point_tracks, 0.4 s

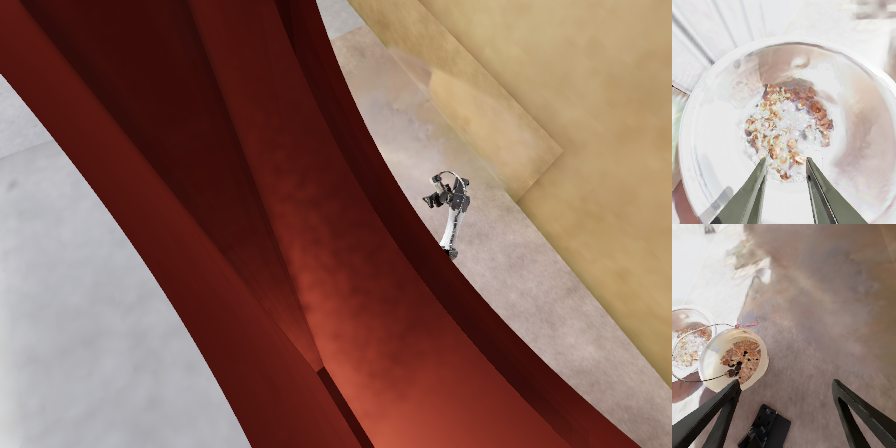R 470 -146 1760, -42 -22 88, 82 -52 26, 93. L 51 155 1879, -61 -7 79, 54 -77 35, 41. Camera 1904, 0 -43 -90
0: (448.9, 198.2, 1.655)
1: (423.1, 200.0, 1.745)
2: (440.3, 188.6, 1.775)
10: (360.9, 256.7, 1.784)
11: (348.8, 248.9, 1.890)
12: (342.6, 258.1, 1.869)

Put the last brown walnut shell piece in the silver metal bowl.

0: (448.8, 198.2, 1.655)
1: (423.1, 200.0, 1.745)
2: (440.3, 188.6, 1.775)
10: (360.8, 254.5, 1.773)
11: (347.9, 245.8, 1.875)
12: (341.5, 255.0, 1.853)
